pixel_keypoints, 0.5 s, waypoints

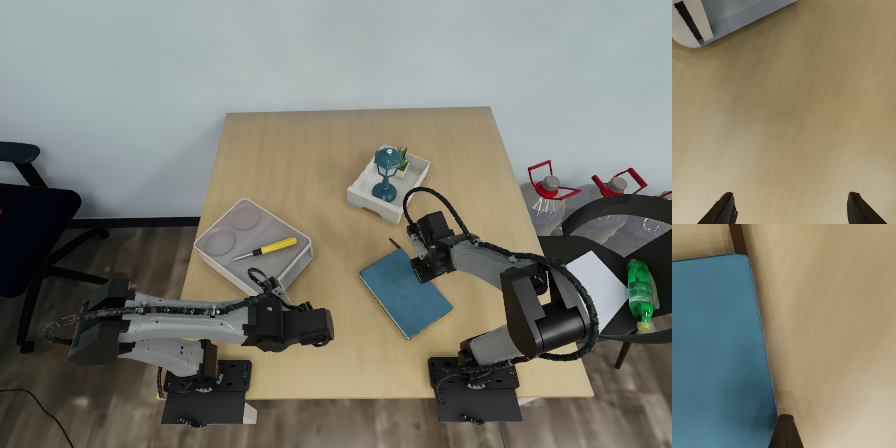R 240 124 1004, -3 29 96, 91 -39 15, 0. L -83 228 859, 13 13 98, 86 -50 -5, 64. Camera 930, -3 -56 -83

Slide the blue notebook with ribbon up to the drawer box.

R608547495591566494597562495 L451658500481632500448660500
